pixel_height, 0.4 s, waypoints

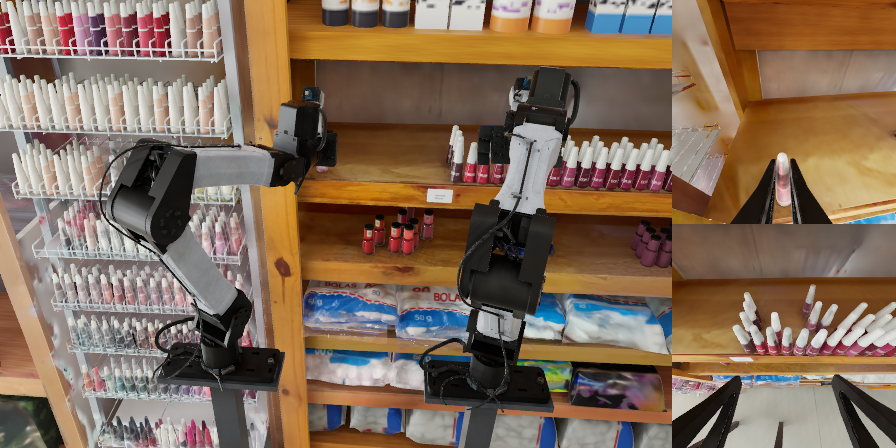R 321 430 947, 5 53 85, 100 2 -7, 95. L -32 458 1073, 20 19 96, 98 -1 -20, 16. Camera 749, 0 53 85, 100 0 0

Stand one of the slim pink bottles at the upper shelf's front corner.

R510152319 L319143281502498500486
